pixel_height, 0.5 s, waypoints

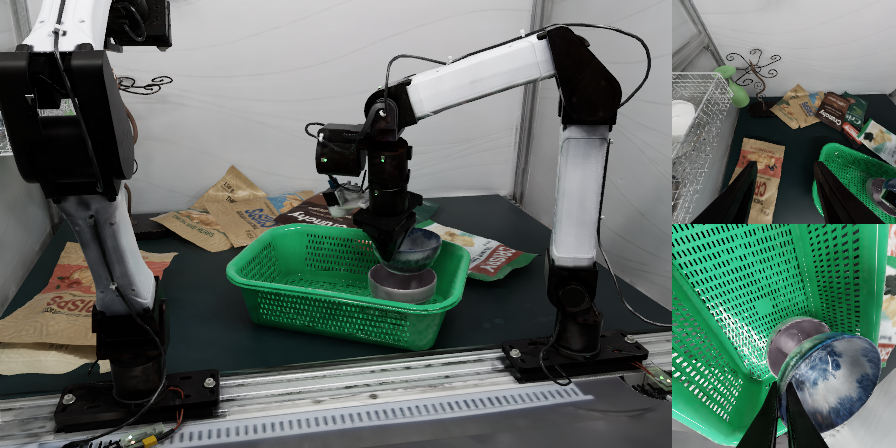R 84 377 863, 7 96 26, 59 -25 77, 6. L -289 66 914, -10 52 85, 99 0 12, 56. Camera 507, 0 36 93, 100 0 0

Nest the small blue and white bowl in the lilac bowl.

R385266103507502502494 L141044441500499500500
